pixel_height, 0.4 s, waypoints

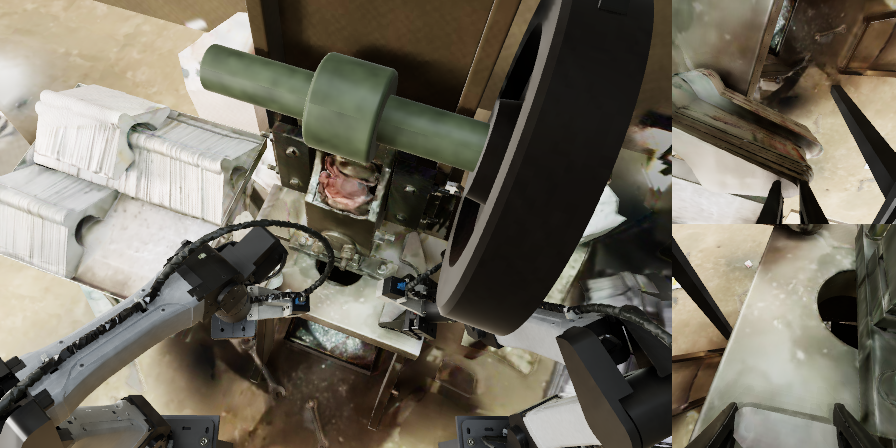R 103 878 262, -77 62 15, 17 -2 98, 63. L -151 797 227, -2 99 10, 5 10 -99, 13. Camera 895, 1 90 45, 100 -1 0

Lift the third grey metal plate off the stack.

R386306018502499500518 L241302104500495499499
